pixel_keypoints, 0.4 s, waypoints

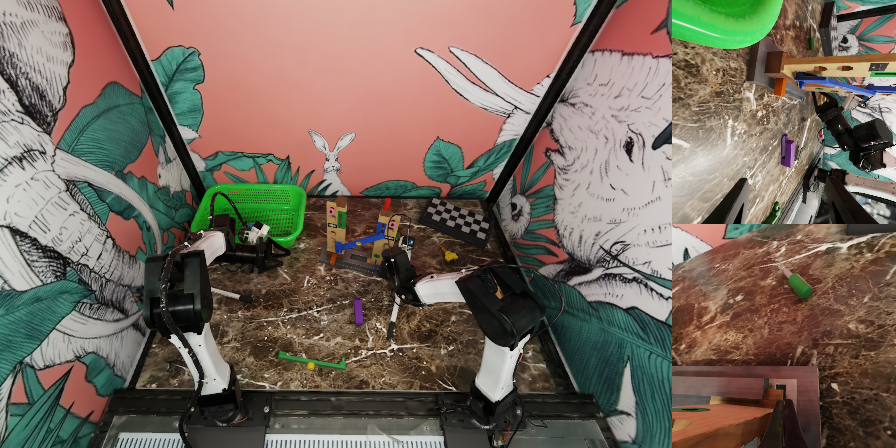R 181 128 985, 0 -21 98, 94 33 7, 0. L -158 102 892, 86 16 49, 48 -59 -65, 55. Camera 879, 1 -64 -77

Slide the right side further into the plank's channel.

R558578499549555499555558499 L407544500453540496443561503
